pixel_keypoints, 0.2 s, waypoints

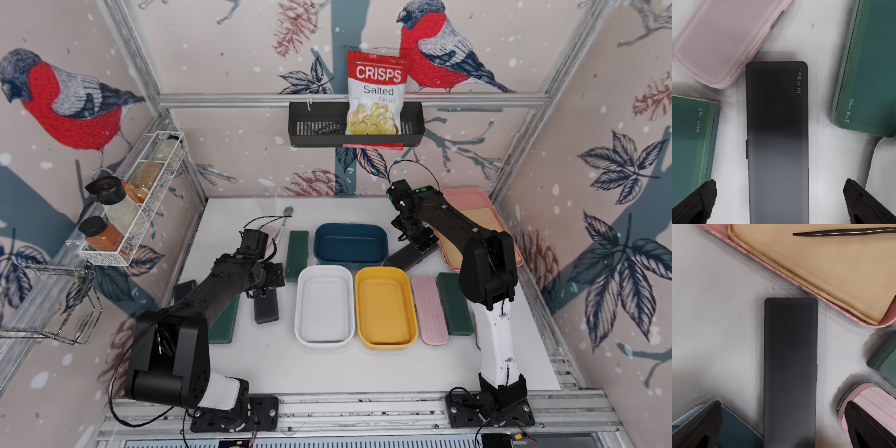R 254 44 979, 28 40 87, 58 65 -49, 91. L -216 166 886, -7 29 95, 98 -14 11, 91. Camera 882, 1 -64 -77

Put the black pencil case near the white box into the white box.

R575502512567510510591543507 L418579501445583501407593500
